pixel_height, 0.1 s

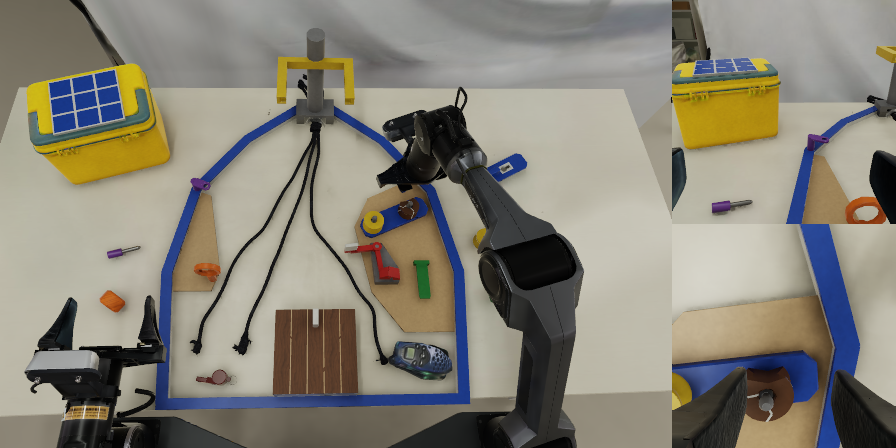R 189 768 456, 4 99 16, 95 -8 31, 45. L -288 655 171, -6 9 99, 100 3 5, 99. Camera 857, 4 90 42, 100 -5 0

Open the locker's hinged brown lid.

R400191095497504502499
